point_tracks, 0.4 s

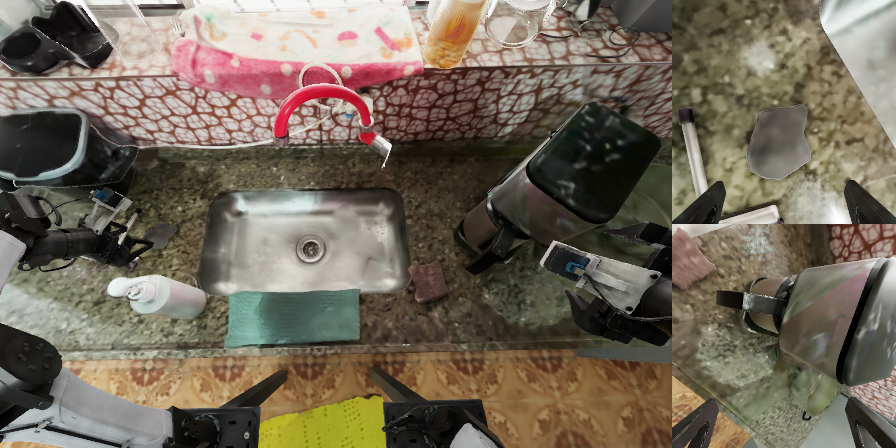R 359 59 369, 13 -23 96, 33 -91 -26, 95. L -484 32 642, 27 -4 96, 88 42 -23, 87. Camera 679, 1 -39 -92
0: (698.2, 315.1, 0.253)
1: (572.3, 300.9, 0.384)
2: (621.2, 229.0, 0.354)
10: (74.0, 242.6, 0.526)
11: (150.6, 246.9, 0.629)
12: (119.1, 227.7, 0.654)

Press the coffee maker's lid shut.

0: (736.4, 312.3, 0.233)
1: (598.5, 286.0, 0.365)
2: (661.7, 210.8, 0.319)
10: (67.4, 240.2, 0.517)
11: (146.5, 243.4, 0.621)
12: (114.2, 222.7, 0.643)
